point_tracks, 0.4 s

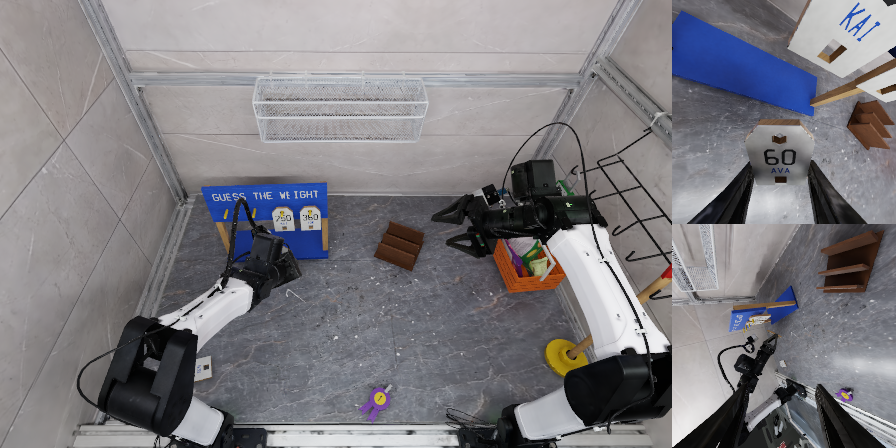R 228 11 745, -71 11 69, 53 73 43, 64. L -129 112 920, 17 -2 99, 89 -42 -16, 51. Camera 891, 1 -64 -77
0: (505.4, 223.2, 0.661)
1: (437.3, 214.5, 0.727)
2: (453.3, 243.7, 0.763)
10: (269.6, 275.0, 0.802)
11: (298.0, 262.0, 0.914)
12: (273.9, 273.0, 0.926)

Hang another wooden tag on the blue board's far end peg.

0: (505.4, 223.2, 0.661)
1: (437.2, 214.3, 0.726)
2: (453.3, 243.8, 0.763)
10: (248.5, 271.9, 0.791)
11: (270.9, 250.0, 0.901)
12: (260.4, 252.8, 0.907)
